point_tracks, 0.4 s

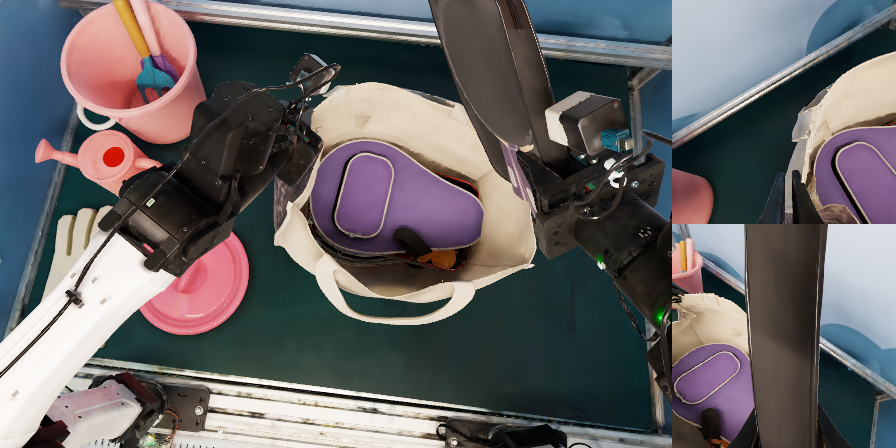R 203 -68 425, -28 -69 66, 87 -48 -14, 30. L -42 -143 556, 40 -59 70, 78 62 8, 7. Camera 803, 1 -25 -97
0: (630.4, 242.5, 0.345)
1: (518.4, 167.2, 0.429)
2: (565.2, 142.0, 0.422)
10: (253.9, 158.7, 0.472)
11: (311.5, 120.1, 0.557)
12: (295.1, 106.8, 0.554)

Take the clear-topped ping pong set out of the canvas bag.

0: (710.7, 268.8, 0.319)
1: (614.4, 139.9, 0.361)
2: (639.3, 129.9, 0.357)
10: (255.6, 158.1, 0.477)
11: (309.0, 118.1, 0.563)
12: (296.5, 108.8, 0.561)
